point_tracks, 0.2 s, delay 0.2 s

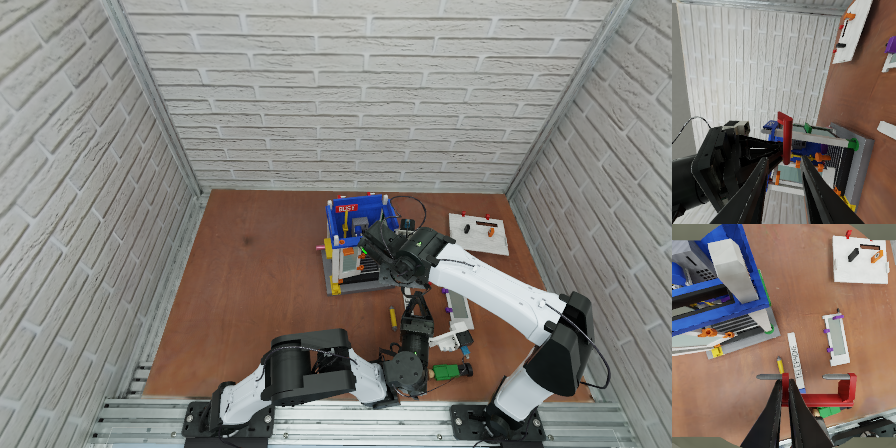R 160 117 796, 17 20 97, 98 9 -19, 5. L 189 176 763, 19 -83 53, 12 56 82, 32. Camera 897, 1 -62 -78
0: (404.4, 269.4, 0.680)
1: (397.3, 271.9, 0.799)
2: (408.0, 273.2, 0.794)
10: (414.4, 354.2, 0.700)
11: (416.9, 304.3, 0.785)
12: (418.8, 296.1, 0.742)

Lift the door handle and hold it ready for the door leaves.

0: (404.3, 269.5, 0.680)
1: (398.5, 272.1, 0.798)
2: (406.9, 273.1, 0.794)
10: (415.8, 346.8, 0.710)
11: (417.5, 298.3, 0.795)
12: (419.9, 289.9, 0.753)
